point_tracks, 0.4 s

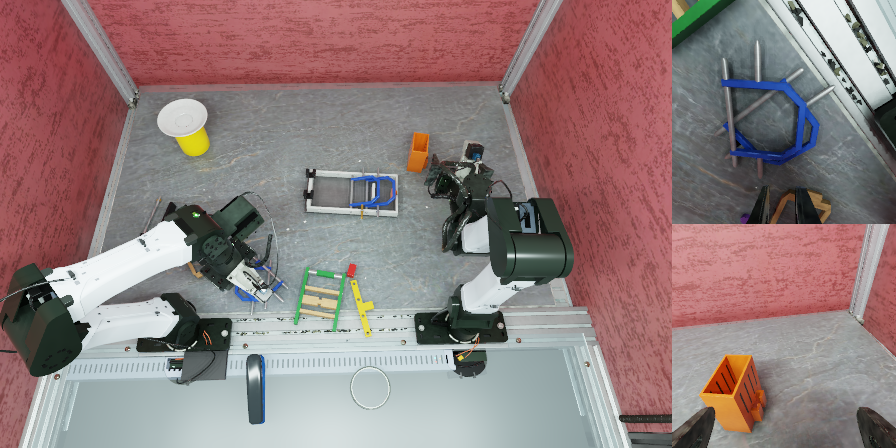R 288 -154 970, 5 -80 60, 100 9 4, 99. L -210 112 879, 7 43 90, -62 72 -29, 16. Camera 917, 0 -46 -89
0: (461.8, 197.8, 0.898)
1: (430.7, 158.1, 0.968)
2: (478.8, 162.8, 0.973)
10: (222.5, 255.7, 0.771)
11: (234.7, 281.5, 0.873)
12: (246.1, 268.9, 0.884)

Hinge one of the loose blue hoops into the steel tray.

10: (227.2, 263.0, 0.784)
11: (234.8, 288.5, 0.885)
12: (246.6, 276.7, 0.897)
